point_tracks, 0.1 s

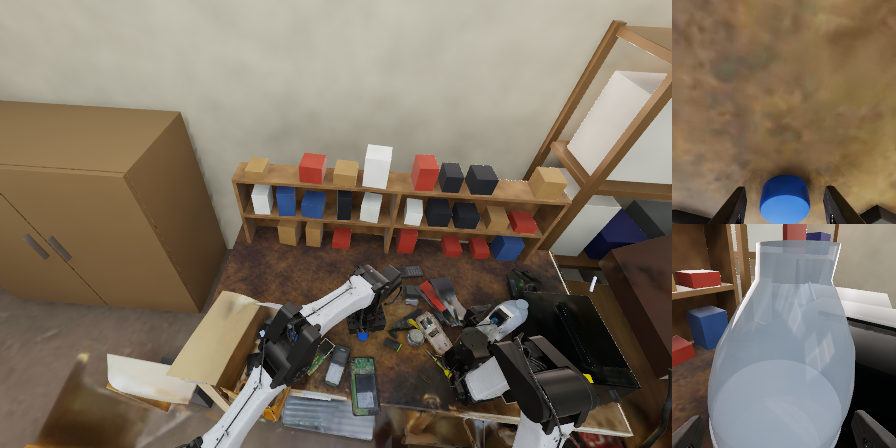R 443 259 833, 83 -38 41, 56 59 -58, 95. L 78 307 907, -2 70 71, 99 -9 12, 51. Camera 881, 3 -70 -72
0: (473.6, 346.2, 0.783)
1: (484.8, 305.6, 0.866)
2: (522.3, 339.1, 0.800)
10: (366.9, 309.4, 0.821)
11: (374.8, 328.8, 0.911)
12: (350.9, 331.9, 0.902)

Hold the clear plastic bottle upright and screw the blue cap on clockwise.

0: (476.6, 342.8, 0.789)
1: (486.6, 302.6, 0.873)
2: (524.5, 335.0, 0.807)
10: (367.1, 311.6, 0.819)
11: (374.4, 331.4, 0.908)
12: (350.8, 334.3, 0.899)
